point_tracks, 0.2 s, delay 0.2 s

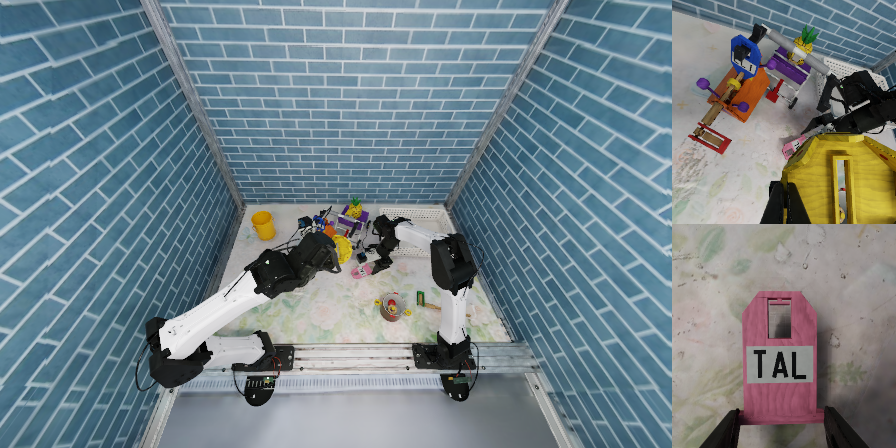R 147 182 928, -40 73 56, -41 -69 60, 59. L -37 82 660, 25 -16 95, 93 -22 -28, 4. Camera 864, 1 -65 -76
0: (385.4, 248.1, 0.862)
1: (375.3, 274.5, 0.905)
2: (365.8, 259.5, 0.952)
10: (308.9, 264.7, 0.545)
11: (327.3, 250.5, 0.656)
12: (320.0, 252.0, 0.663)

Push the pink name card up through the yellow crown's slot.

0: (395.9, 252.4, 0.796)
1: (374.0, 275.6, 0.834)
2: (367.1, 259.5, 0.868)
10: (309.8, 266.1, 0.539)
11: (327.6, 251.7, 0.651)
12: (321.5, 252.9, 0.657)
